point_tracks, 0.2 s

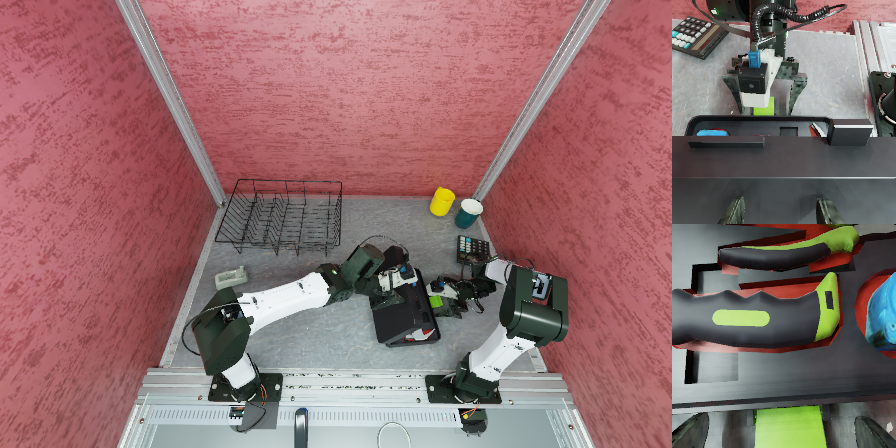R 333 264 907, -63 48 60, -1 -78 62, 85. L 175 192 750, 81 31 50, 9 77 -63, 40. Camera 898, 1 -62 -78
0: (468.1, 290.3, 0.835)
1: (438.8, 317.9, 0.875)
2: (431.4, 287.8, 0.940)
10: (366.4, 284.1, 0.690)
11: (401.4, 303.1, 0.732)
12: (396.3, 283.0, 0.769)

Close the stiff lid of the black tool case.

0: (468.0, 290.7, 0.834)
1: (438.3, 318.2, 0.873)
2: (431.1, 287.9, 0.939)
10: (372.6, 282.5, 0.694)
11: (408.2, 300.6, 0.733)
12: (402.8, 280.6, 0.770)
